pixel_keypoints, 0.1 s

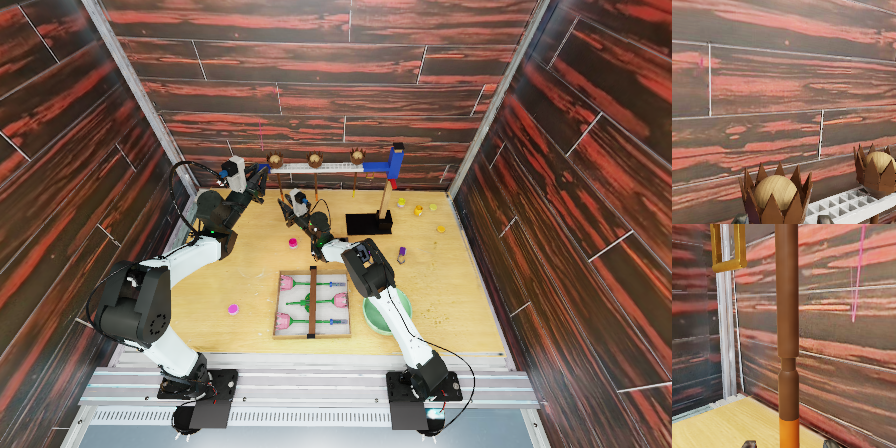R -187 -88 950, -70 -69 20, 68 -55 48, 29. L -217 -158 764, 45 -83 31, 88 37 -28, 30. Camera 859, 2 -63 -78

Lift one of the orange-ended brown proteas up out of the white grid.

R470496495441468491454455496 L403469507432425515420418512
